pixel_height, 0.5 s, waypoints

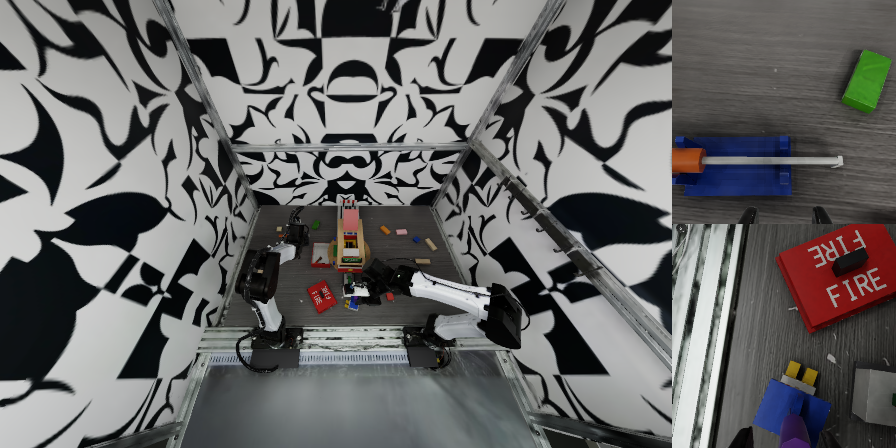R 90 779 237, -55 83 -9, -15 1 99, 32. L -184 829 573, -7 67 74, 100 -1 10, 26. Camera 904, 1 78 62, 100 -1 0

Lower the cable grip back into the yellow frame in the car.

R357297133501501500501 L300236075500500500501
